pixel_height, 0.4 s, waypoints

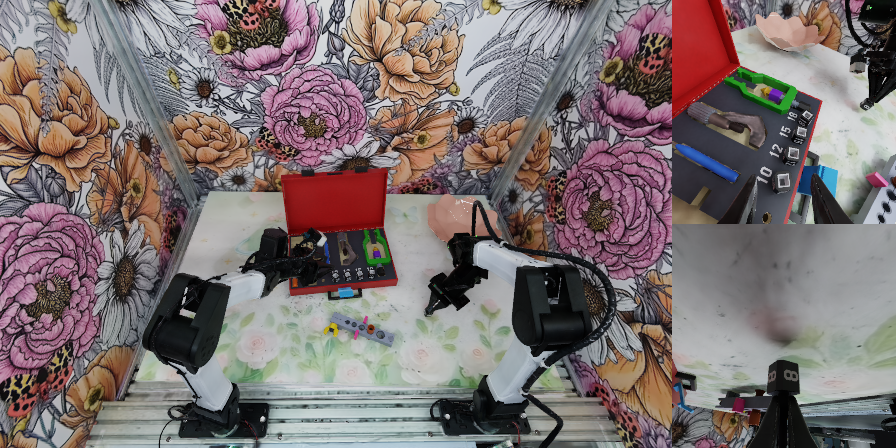R 273 823 397, -42 89 -19, 58 10 -81, 7. L -21 758 500, 83 42 36, 47 -18 -86, 38. Camera 881, 1 76 65, 100 -1 0

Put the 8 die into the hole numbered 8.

R410286105568452517493 L329241186482527468501
